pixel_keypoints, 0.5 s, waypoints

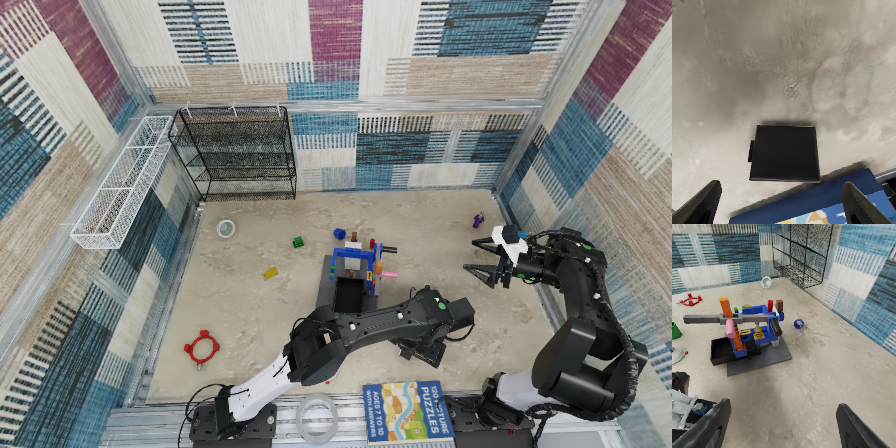R 330 75 777, -83 -18 52, 48 -69 53, 73. L 198 325 831, 1 61 79, 85 41 -33, 82. Camera 915, -2 -62 -79

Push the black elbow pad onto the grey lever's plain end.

R693565500631571497641524502 L583668516595706515558675515
